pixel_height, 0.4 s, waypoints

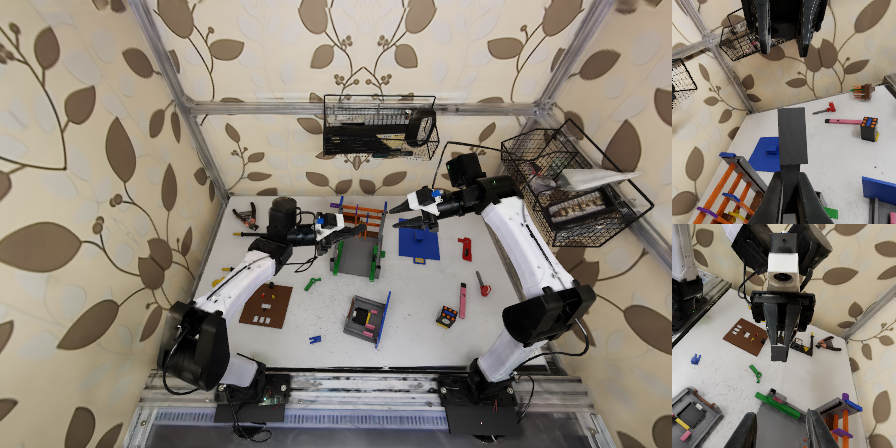R 145 522 442, -93 36 -1, -14 -35 92, 31. L 33 586 446, 97 15 17, 11 34 -93, 9. Camera 889, -1 78 63, 100 1 0

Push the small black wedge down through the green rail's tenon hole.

R393222365496498499501 L354233311501499499491
